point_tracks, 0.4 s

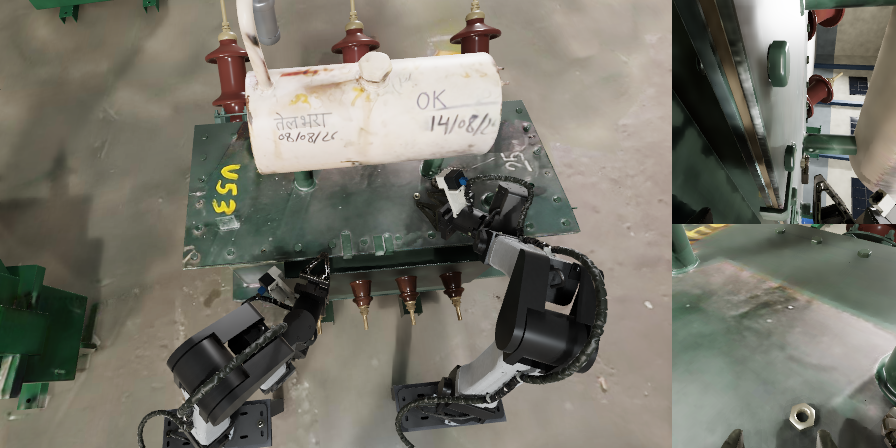R 203 -52 858, -66 -42 62, 72 -59 37, 36. L -27 90 820, 30 -79 54, 5 -56 -83, 72. Camera 803, -1 -38 -92
0: (474.1, 223.5, 0.784)
1: (418.6, 208.2, 0.847)
2: (434.4, 193.9, 0.868)
10: (304.2, 317.5, 0.755)
11: (323.9, 255.7, 0.782)
12: (323.1, 275.6, 0.858)

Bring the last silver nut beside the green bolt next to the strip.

0: (475.7, 220.6, 0.791)
1: (420.2, 205.6, 0.852)
2: (435.4, 191.4, 0.874)
10: (305.0, 317.6, 0.757)
11: (324.7, 256.1, 0.785)
12: (323.7, 276.2, 0.861)
